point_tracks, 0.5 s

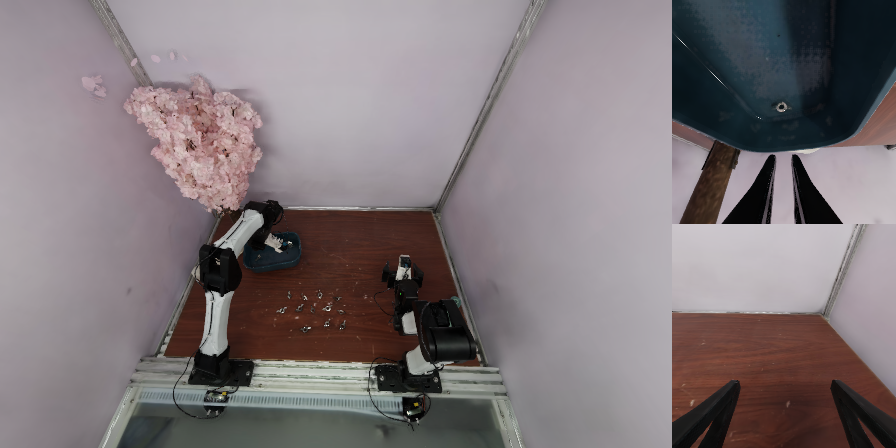R 255 164 921, 16 -60 78, 99 6 -16, 93. L -337 95 992, -42 55 73, -12 76 -64, 18. Camera 930, -1 -63 -77
0: (402.9, 291.1, 0.827)
1: (386.4, 264.6, 0.930)
2: (416.0, 267.1, 0.912)
10: (261.6, 231.7, 0.905)
11: (254.8, 250.3, 0.980)
12: (257.8, 242.9, 1.004)

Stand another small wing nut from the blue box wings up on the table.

0: (402.8, 291.1, 0.827)
1: (386.4, 264.6, 0.930)
2: (416.0, 267.1, 0.912)
10: (260.3, 232.4, 0.919)
11: (253.1, 250.1, 0.994)
12: (256.4, 242.8, 1.019)
